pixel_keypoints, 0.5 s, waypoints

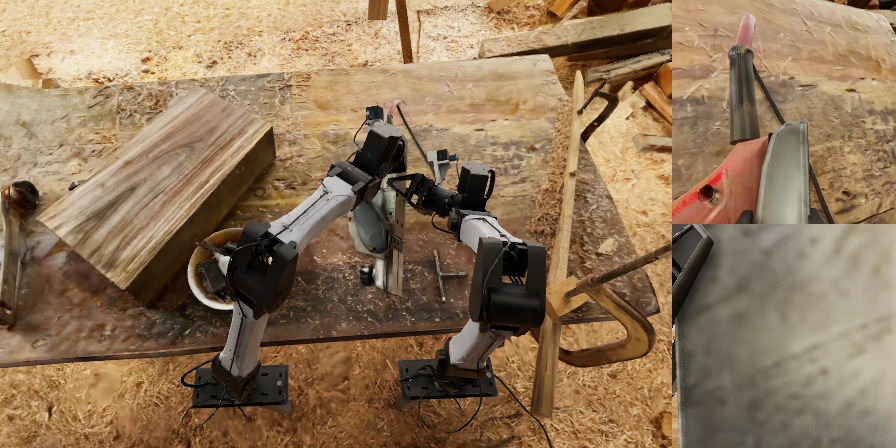R 147 -87 975, -81 -32 49, 43 23 87, 79. L 133 -177 963, 39 -43 82, 90 -3 -44, 26. Camera 971, -1 -46 -89

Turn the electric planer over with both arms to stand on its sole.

R612473517562442521565455486 L551415505562394520554394505
